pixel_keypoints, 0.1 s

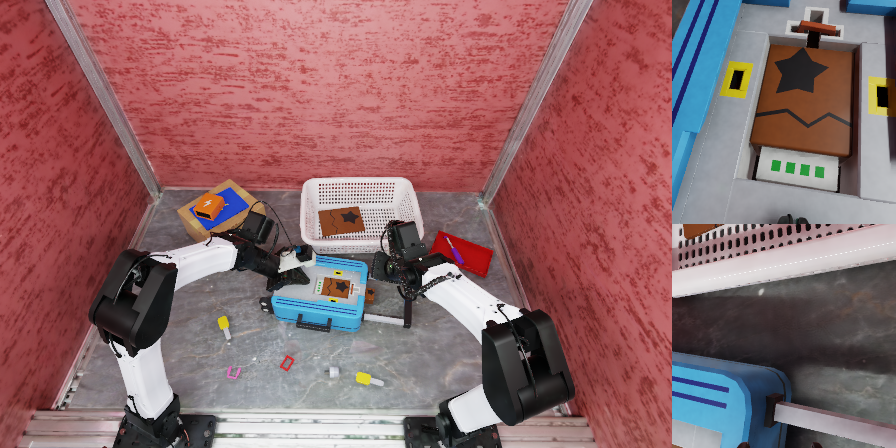R 114 112 900, -26 10 96, 95 21 24, 22. L -82 146 905, 75 42 50, -1 77 -63, 0. Camera 882, 1 -64 -77

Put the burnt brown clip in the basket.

R555564486533573490546577483 L428567514465600514466591515
